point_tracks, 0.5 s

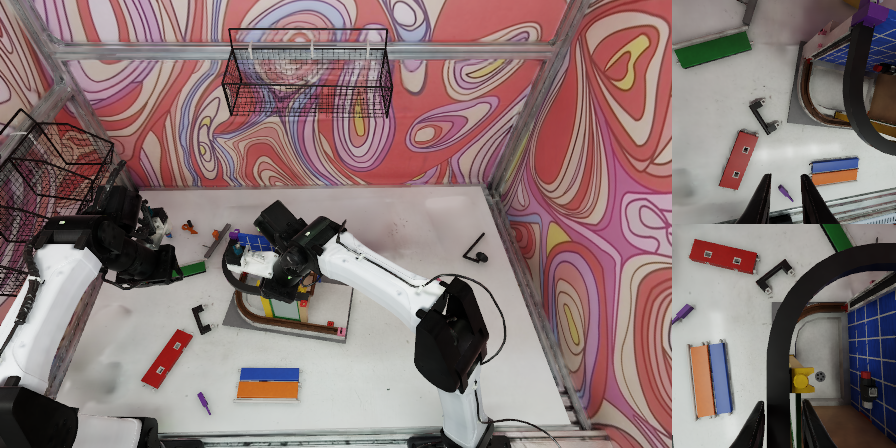R -139 135 789, -49 48 73, 17 -77 62, 24. L -327 105 759, 19 38 90, 98 -13 -15, 19. Camera 872, 0 -64 -77
0: (292.5, 265.4, 0.701)
1: (266.1, 297.9, 0.775)
2: (272.0, 279.6, 0.802)
10: (131.9, 258.5, 0.650)
11: (181.6, 275.4, 0.756)
12: (163.6, 277.5, 0.761)

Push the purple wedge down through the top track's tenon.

0: (304.7, 249.7, 0.675)
1: (271.8, 284.6, 0.743)
2: (279.8, 267.8, 0.772)
10: (142.2, 285.0, 0.666)
11: (189.1, 304.8, 0.765)
12: (168.1, 311.5, 0.766)
